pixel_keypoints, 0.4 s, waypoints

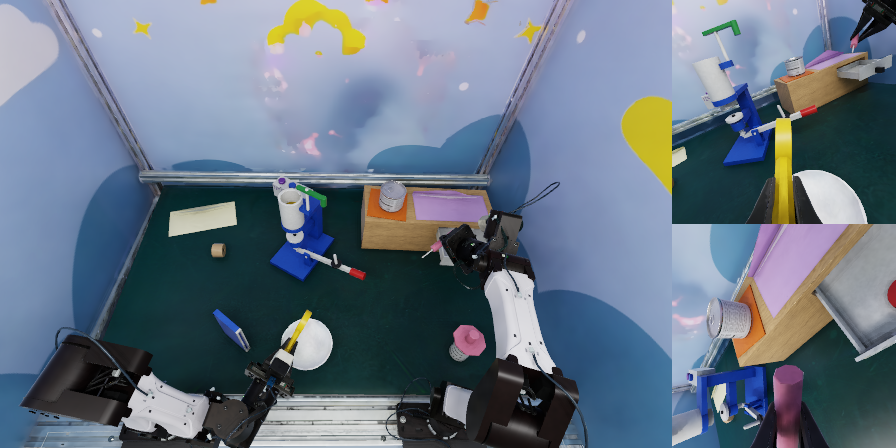R 273 43 823, -24 -18 95, 55 79 29, 16. L -97 257 701, 43 -69 58, 86 50 -4, 13. Camera 880, 2 -63 -77

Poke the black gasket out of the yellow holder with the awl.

R631565459591523442595529444 L423764498456682508453676487
